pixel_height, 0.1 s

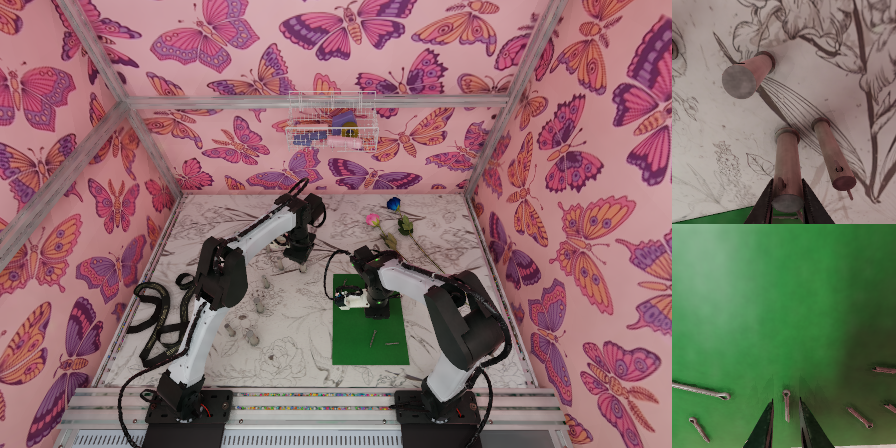R 107 854 364, 1 100 0, 5 0 100, 18. L -111 819 519, 0 100 -2, 37 1 93, 19. Camera 882, 0 78 63, 100 1 0

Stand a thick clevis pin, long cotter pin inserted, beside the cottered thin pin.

R374313021500498501501 L303261057499500500481
